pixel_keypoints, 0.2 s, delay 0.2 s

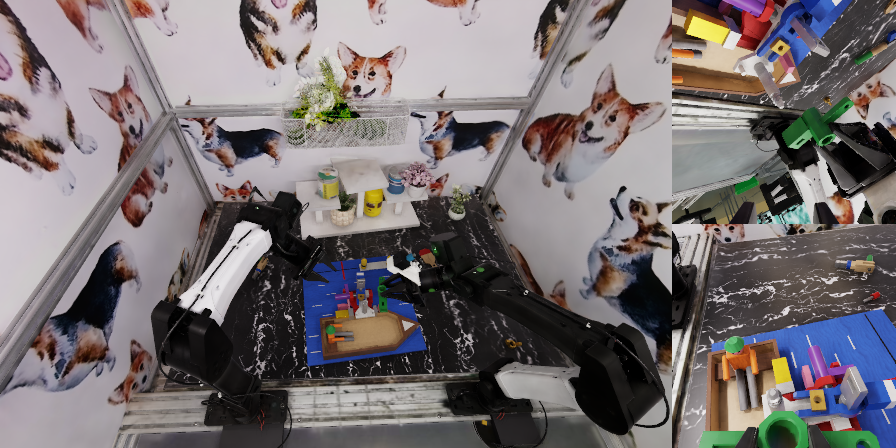R 128 168 740, -89 28 37, 8 -70 71, 22. L -20 121 709, 69 55 47, 57 -81 10, 31. Camera 863, -2 -66 -75

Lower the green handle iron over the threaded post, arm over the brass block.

R584579505538600491536590470 L455537500497563499487584500
